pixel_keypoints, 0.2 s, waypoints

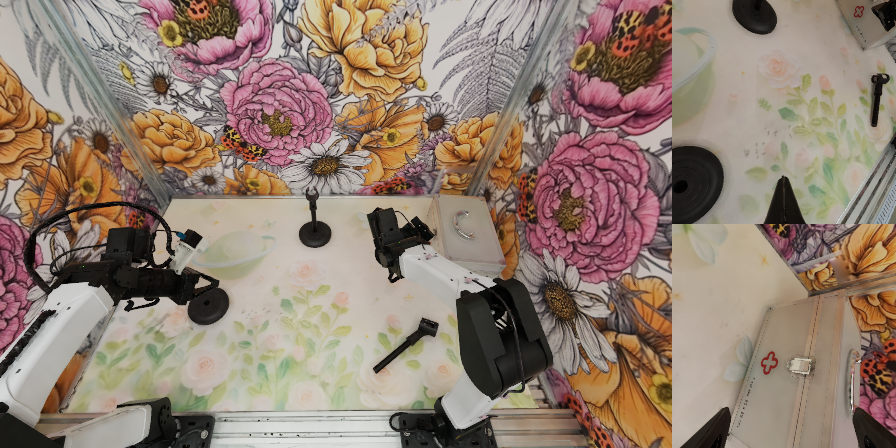R 213 39 804, 54 -16 83, 58 -65 -50, 90. L -287 139 677, 61 17 77, 76 14 -64, 0. Camera 797, 0 -65 -76

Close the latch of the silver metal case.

R560535479559540486592502482 L321587500379591500375587500
